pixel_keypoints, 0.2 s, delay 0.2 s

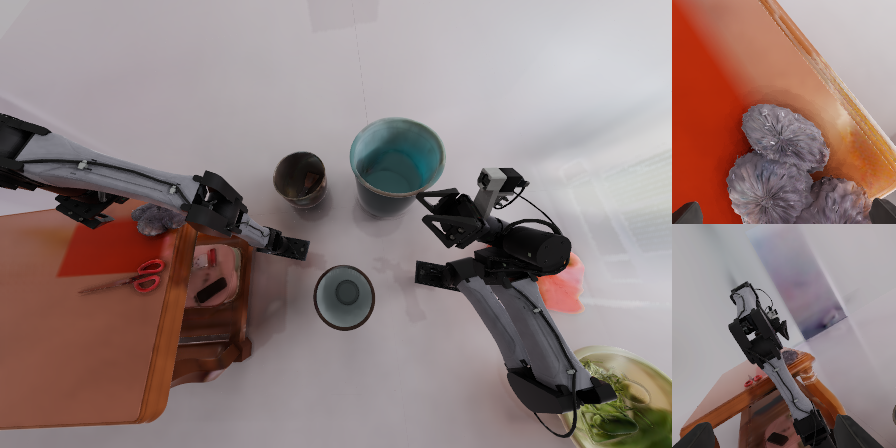R 177 -33 366, -94 -31 -14, 12 -70 71, 65. L -519 -54 463, -37 15 92, 53 -77 35, 92. Camera 916, -10 -30 -95

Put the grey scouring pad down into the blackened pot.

R641503500595499494586455505 L241450497306444498263499502
